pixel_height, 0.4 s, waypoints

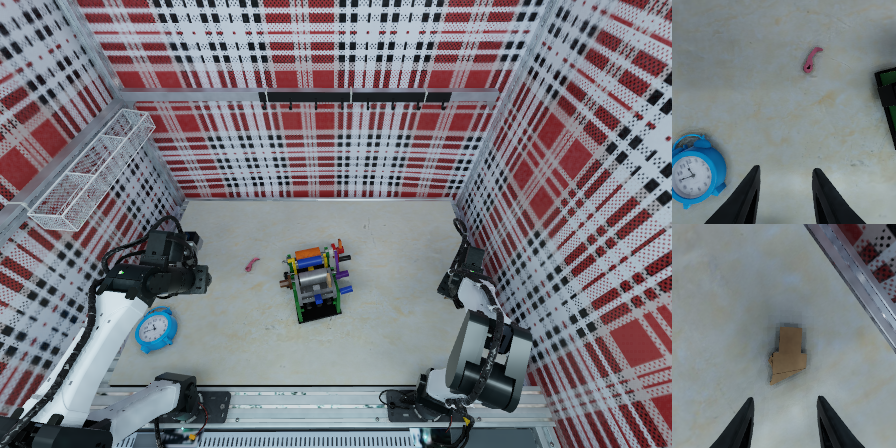R 366 818 414, 24 90 35, 82 0 -57, 46. L -354 675 382, 1 86 50, 100 -1 0, 38. Camera 879, 0 76 65, 100 0 0

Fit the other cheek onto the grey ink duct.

R459287063508504495501 L201279203500501499500
